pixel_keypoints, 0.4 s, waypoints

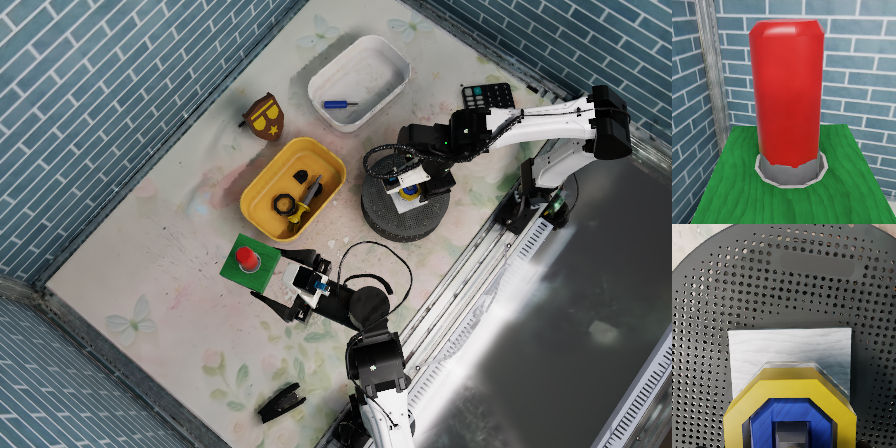R 177 -84 1366, -26 38 89, -37 -89 27, 62. L -107 76 997, -91 -39 11, 41 -89 22, 72. Camera 1417, 0 -27 -96

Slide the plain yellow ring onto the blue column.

R612374463595448458580394466 L527598515466534510453577520
